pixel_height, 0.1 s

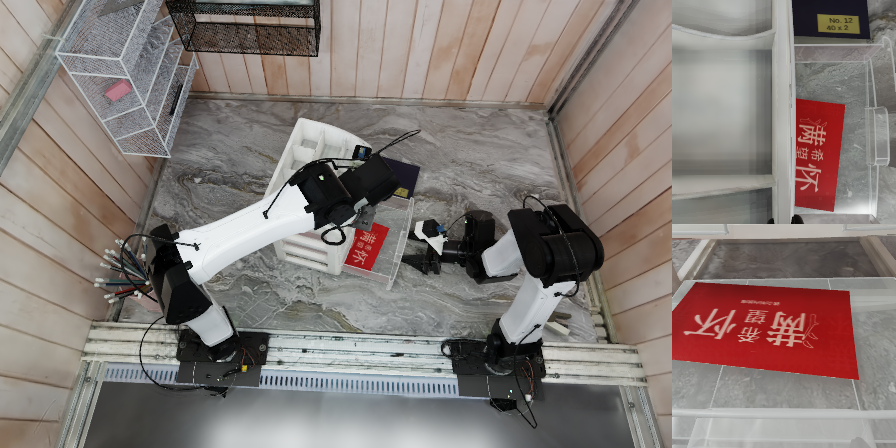R 170 912 415, -91 32 25, 27 3 96, 62. L 32 713 412, 14 86 49, 96 1 -29, 5. Camera 934, 0 88 47, 100 0 0

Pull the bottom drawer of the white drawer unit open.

R410247027502500500509 L353209219498502501495
